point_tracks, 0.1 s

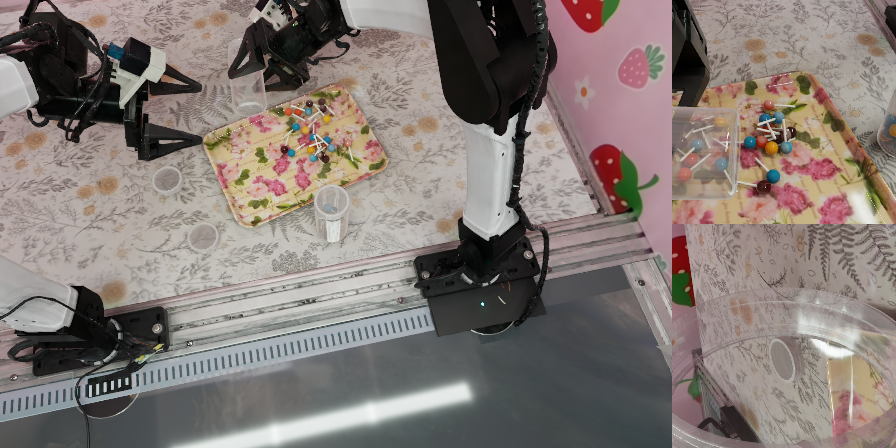R -146 -239 710, -80 38 45, 54 17 82, 54. L -214 -166 641, 93 3 37, 12 92 -37, 94. Camera 710, 1 -36 -93
0: (303.2, 37.1, 0.656)
1: (230.4, 68.8, 0.680)
2: (262.7, 89.0, 0.741)
10: (101.2, 102.0, 0.597)
11: (192.0, 145.3, 0.620)
12: (192.4, 82.1, 0.662)

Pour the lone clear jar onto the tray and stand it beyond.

0: (274.8, 16.8, 0.659)
1: (207.0, 44.5, 0.696)
2: (231.9, 47.9, 0.746)
10: (101.2, 101.9, 0.597)
11: (192.0, 145.4, 0.620)
12: (192.4, 82.0, 0.662)
